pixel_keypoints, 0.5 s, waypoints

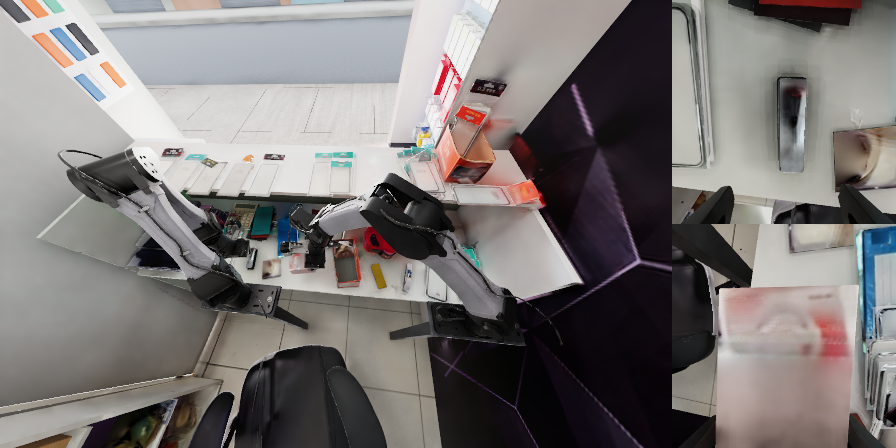R -92 133 696, -28 59 75, -8 -80 60, 72. L -393 123 778, 4 41 91, 100 -7 -1, 69. Camera 803, -5 -54 -84

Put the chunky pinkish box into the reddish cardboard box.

R502524401498557455508542406 L389531500414543500396545500
